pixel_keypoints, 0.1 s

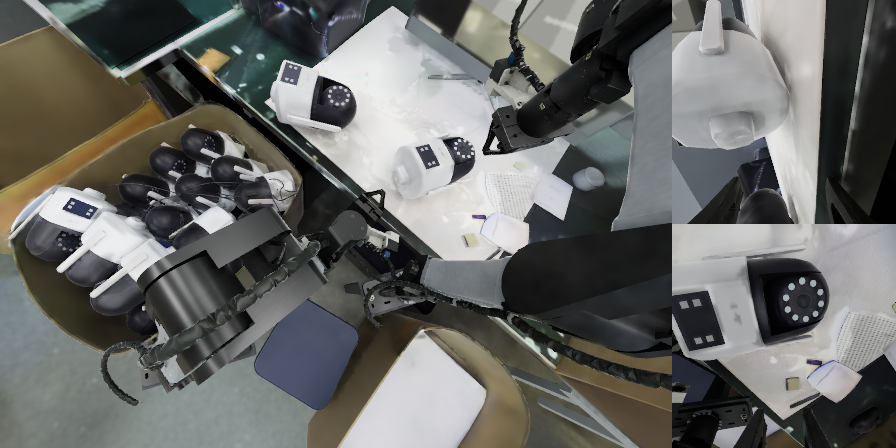R 294 -140 431, 0 15 99, 97 -25 4, 26. L 94 -58 574, 59 -60 54, -36 41 84, 60. Camera 558, 12 -27 -96

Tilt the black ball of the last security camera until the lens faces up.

R719324500647390500669383500 L513503461533463459550435434
